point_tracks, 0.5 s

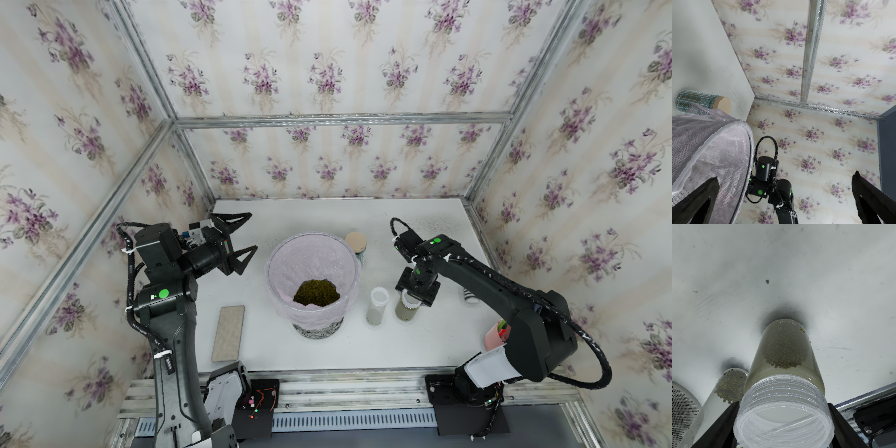R 226 217 810, -1 64 77, 85 41 -33, 57. L -203 22 634, 63 -44 64, 3 -80 -59, 93. Camera 878, 0 -64 -77
0: (422.4, 277.3, 0.718)
1: (400.2, 290.8, 0.823)
2: (424.7, 303.6, 0.797)
10: (199.6, 260.5, 0.558)
11: (244.7, 213.1, 0.600)
12: (252.3, 251.4, 0.668)

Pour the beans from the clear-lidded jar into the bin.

0: (429.3, 267.4, 0.675)
1: (403.8, 279.3, 0.781)
2: (422.9, 290.4, 0.768)
10: (199.5, 260.3, 0.558)
11: (244.8, 213.0, 0.600)
12: (252.3, 251.4, 0.668)
